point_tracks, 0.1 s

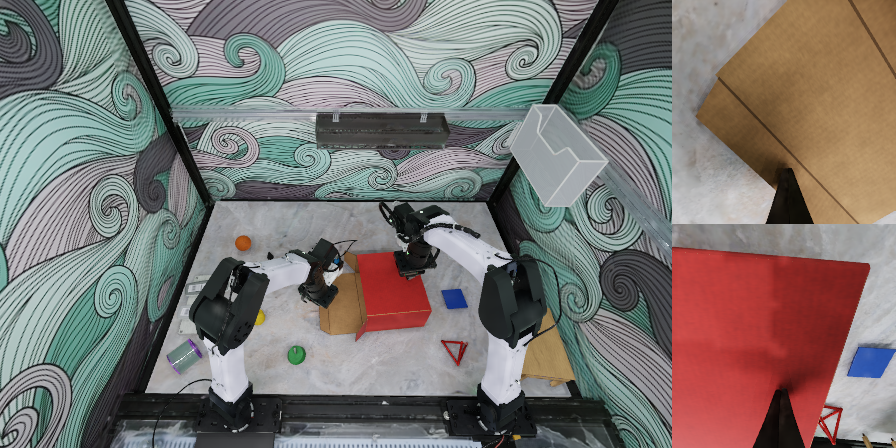R 213 150 879, 0 64 77, 99 -12 10, 0. L -41 230 932, 12 52 85, 82 42 -37, 0. Camera 884, 0 -65 -76
0: (417.8, 252.1, 0.787)
1: (405.8, 276.0, 0.878)
2: (412.4, 275.0, 0.880)
10: (316.0, 285.2, 0.830)
11: (325.5, 300.3, 0.928)
12: (320.2, 297.0, 0.935)

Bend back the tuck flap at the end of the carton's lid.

0: (418.0, 253.4, 0.787)
1: (406.1, 277.4, 0.878)
2: (412.7, 276.4, 0.880)
10: (314.1, 288.6, 0.836)
11: (322.9, 303.8, 0.933)
12: (317.7, 300.4, 0.941)
